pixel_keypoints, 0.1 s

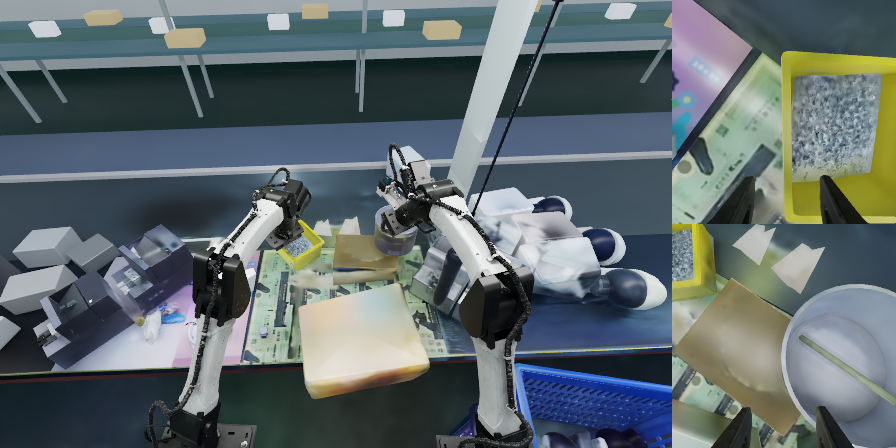R 152 4 888, -30 28 91, 85 -37 39, 40. L -165 56 967, -18 43 88, 78 -48 40, 41. Camera 849, -2 -70 -71

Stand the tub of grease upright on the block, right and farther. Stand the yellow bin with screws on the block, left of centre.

R569486529542508529557498524 L448508526456523525437541522
